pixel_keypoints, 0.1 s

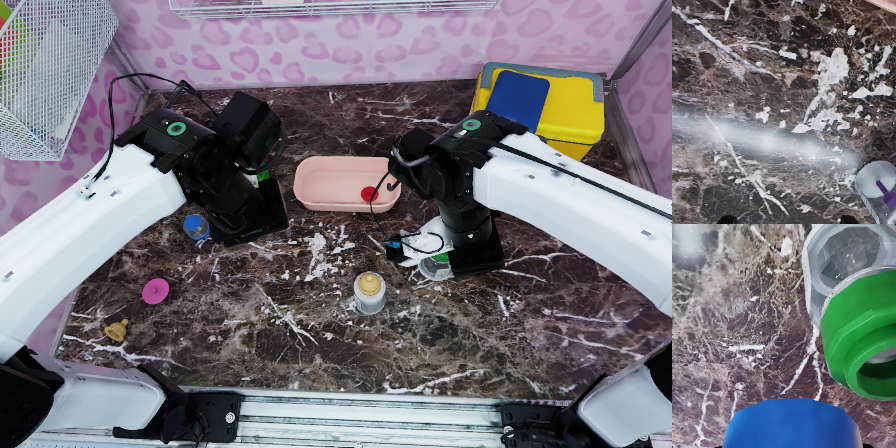R 207 44 585, 37 43 82, -6 -87 49, 53. L -107 9 599, 16 33 93, 95 -31 -5, 44. Camera 699, -8 -46 -88

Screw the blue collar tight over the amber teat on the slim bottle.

R623521453633588478628557445 L400463500452498500410520500
